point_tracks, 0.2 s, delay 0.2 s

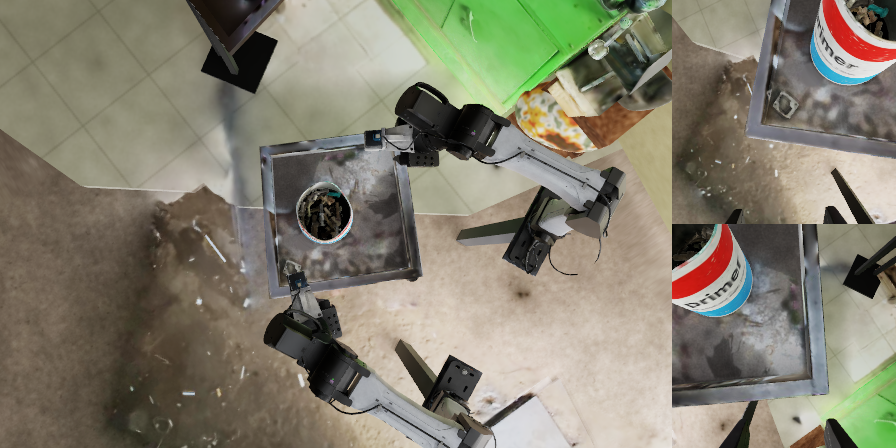R 121 -152 1223, -43 5 90, -5 -100 3, 44. L -62 160 1206, -22 -35 91, 95 -28 12, 44. Camera 1426, 0 -5 -100
0: (432.9, 135.5, 1.115)
1: (398.9, 162.8, 1.222)
2: (397.1, 130.1, 1.224)
10: (315.8, 339.1, 1.096)
11: (320.0, 302.1, 1.210)
12: (288.0, 311.9, 1.202)

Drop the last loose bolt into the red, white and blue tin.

done
